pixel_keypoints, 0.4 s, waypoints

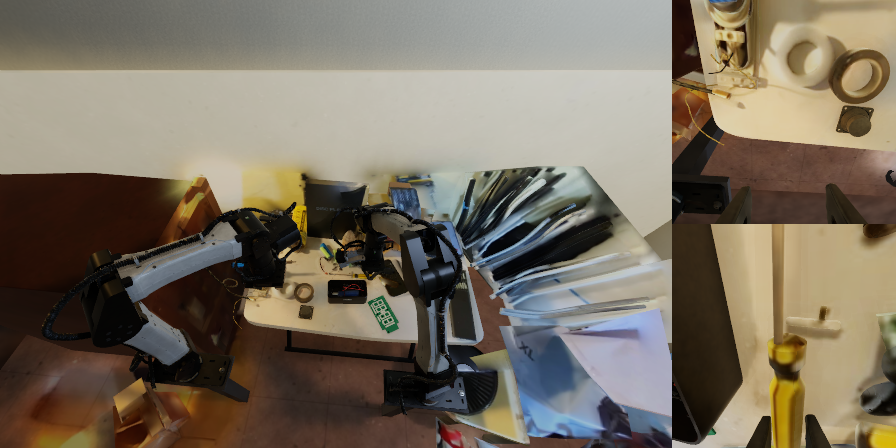R 110 165 903, -2 79 61, 3 -61 79, 20. L -178 165 743, -3 62 78, 100 1 3, 45. Camera 826, 2 -62 -79

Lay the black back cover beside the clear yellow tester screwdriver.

R537536498534585491532569502 L426558500448592500421592500
